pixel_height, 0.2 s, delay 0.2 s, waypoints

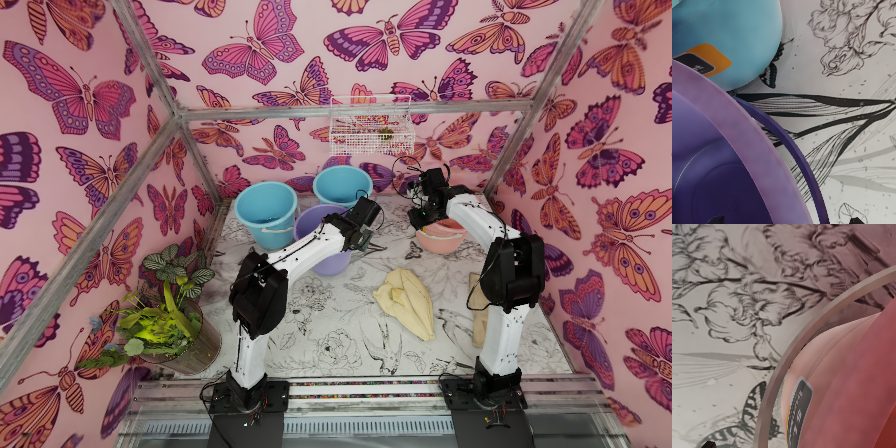R 271 723 619, -2 89 46, 92 -17 35, 56. L 42 708 543, 8 79 60, 92 18 -35, 55. Camera 858, -2 77 64, 100 2 0

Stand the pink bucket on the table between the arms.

R421217148507500503484 L355237144500502499485
